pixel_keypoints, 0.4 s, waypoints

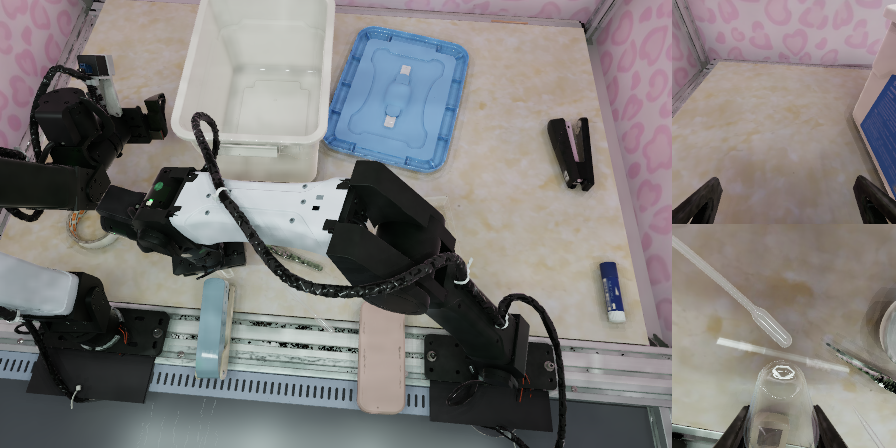R -184 55 694, -2 26 97, 98 -17 6, 44. L -356 -219 759, 5 -71 70, 100 2 -6, 95. Camera 704, 0 -41 -91

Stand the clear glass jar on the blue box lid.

R367486373382522397396518394 L268378488321321492278320489
